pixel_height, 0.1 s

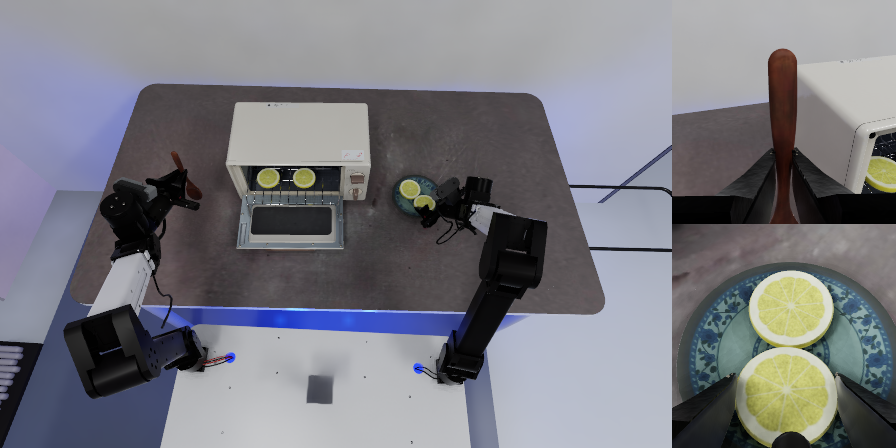R 275 925 547, -49 67 56, 77 2 64, 62. L -351 723 502, 29 14 95, 96 0 -30, 11. Camera 945, 1 89 46, 100 -2 0

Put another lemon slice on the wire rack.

R426202032499500500491 L181174222500500500489
